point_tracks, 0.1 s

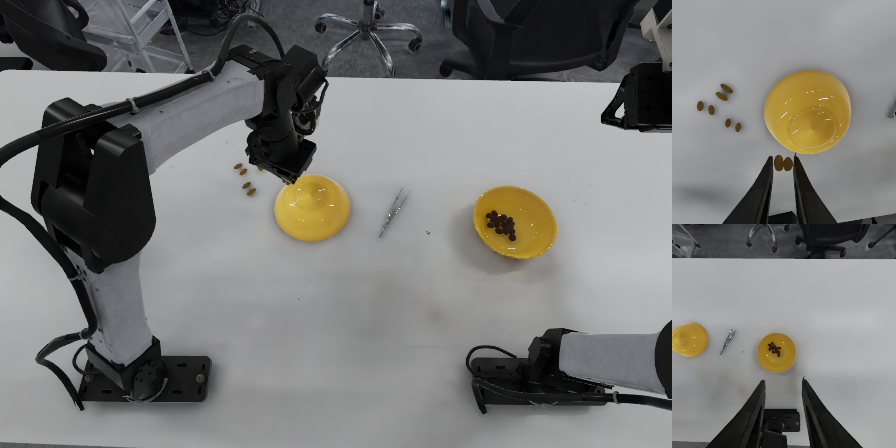R 361 -135 511, 0 -1 100, 100 1 0, 34. L -87 -87 738, 4 40 92, 89 39 -21, 18. Camera 715, -1 -46 -89
0: (713.5, 84.4, 0.391)
1: (603.1, 116.1, 0.511)
2: (646.7, 116.6, 0.511)
10: (276.1, 135.8, 0.629)
11: (297.1, 179.5, 0.734)
12: (278.7, 171.7, 0.743)

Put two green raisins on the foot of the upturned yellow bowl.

0: (713.5, 84.3, 0.391)
1: (602.7, 116.0, 0.511)
2: (647.2, 116.5, 0.511)
10: (290.7, 141.2, 0.645)
11: (306.1, 186.9, 0.747)
12: (290.3, 177.1, 0.757)
